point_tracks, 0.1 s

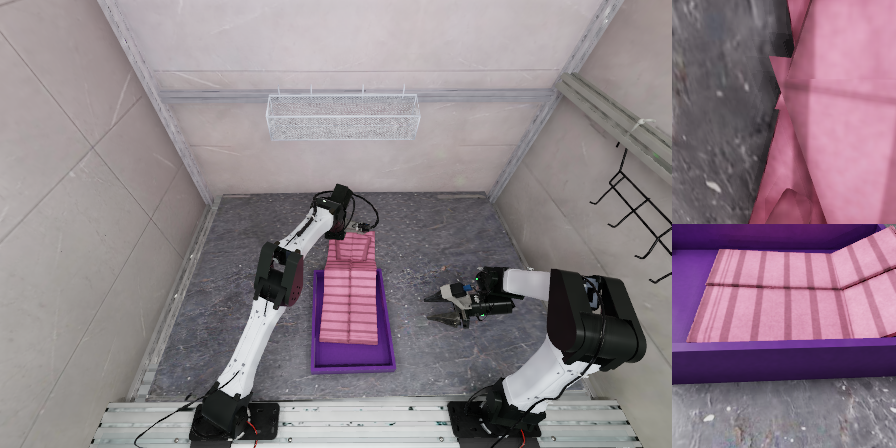R 257 232 743, -94 18 28, 4 -78 63, 47. L 6 22 993, 9 24 97, -10 97 -23, 14. Camera 801, 0 -64 -77
0: (477.5, 304.5, 0.710)
1: (432.0, 320.8, 0.723)
2: (427.7, 297.1, 0.764)
10: (334.5, 222.0, 0.877)
11: (337.3, 234.4, 0.989)
12: (338.1, 225.5, 0.997)

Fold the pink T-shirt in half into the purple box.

0: (477.5, 304.5, 0.709)
1: (432.1, 321.1, 0.722)
2: (427.7, 297.0, 0.765)
10: (334.0, 226.1, 0.889)
11: (336.4, 237.9, 1.000)
12: (337.0, 232.7, 1.006)
